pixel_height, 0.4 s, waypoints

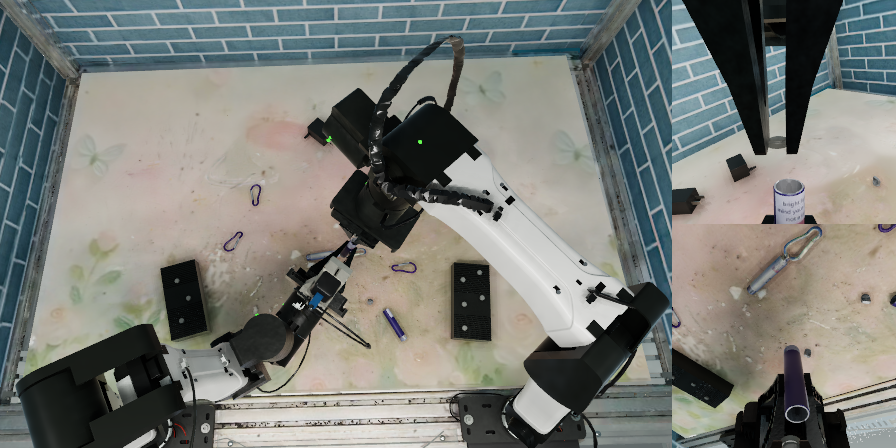R 21 610 209, -26 96 -6, 81 18 -56, 7. L 7 661 200, 59 -6 80, 79 21 -57, 12. Camera 828, -1 94 34, 100 2 0

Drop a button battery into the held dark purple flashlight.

R357238207500500500493 L347250167500500500488
